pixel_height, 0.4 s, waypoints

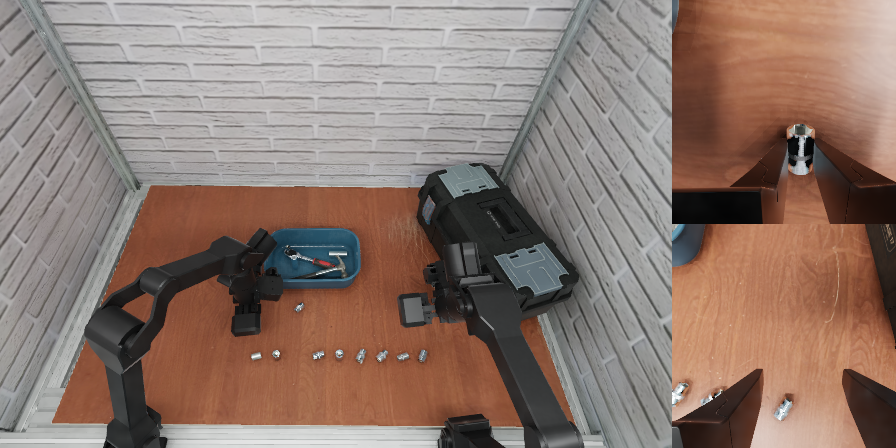R 217 729 365, -5 90 43, 99 0 12, 48. L -198 869 427, 0 100 0, 11 0 -99, 12. Camera 883, 1 78 63, 100 -1 0

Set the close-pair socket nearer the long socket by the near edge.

R436307154500500500502 L251309020500500500488
